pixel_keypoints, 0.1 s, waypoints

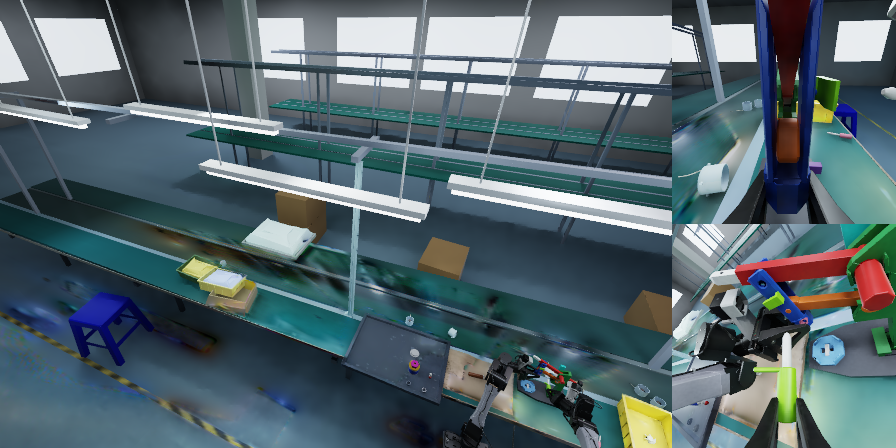R 1069 837 1566, -9 -14 99, 78 61 16, 14. L 1091 813 1709, 93 13 -34, -36 50 -78, 29. Camera 1754, 0 -84 -54

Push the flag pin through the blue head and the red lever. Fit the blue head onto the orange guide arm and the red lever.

R731770500711745502714749500 L674713500700724507698720493
